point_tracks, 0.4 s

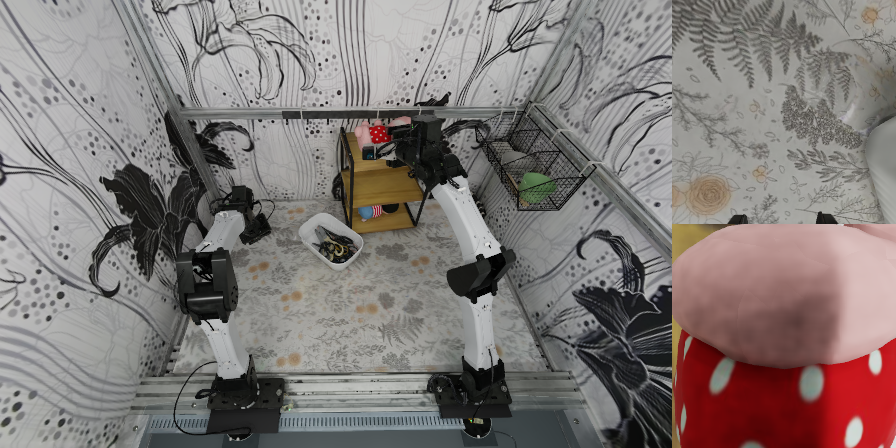R 157 -249 808, -30 -52 80, -7 -83 -56, 61. L -257 36 958, 10 26 96, 87 -50 4, 30. Camera 893, -1 -64 -77
0: (410.0, 152.5, 0.712)
1: (388.4, 153.3, 0.831)
2: (389.5, 125.9, 0.785)
10: (248.7, 225.8, 0.843)
11: (269.0, 230.8, 0.959)
12: (256.5, 237.9, 0.957)

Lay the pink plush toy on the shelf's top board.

0: (409.1, 151.7, 0.749)
1: (388.2, 146.6, 0.857)
2: (388.9, 129.6, 0.826)
10: (248.7, 225.8, 0.843)
11: (268.8, 230.9, 0.959)
12: (256.7, 237.8, 0.957)
